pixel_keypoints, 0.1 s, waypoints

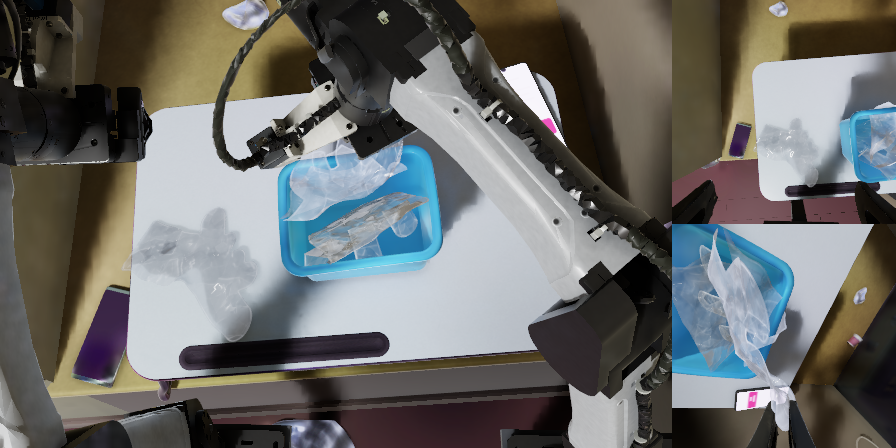R 21 -109 708, -6 9 99, -48 -87 5, 10. L -229 -92 656, 10 -11 99, 99 -3 -11, 93. Camera 862, -10 -37 -92

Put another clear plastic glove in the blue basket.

R515290492507350494497326492 L194352500
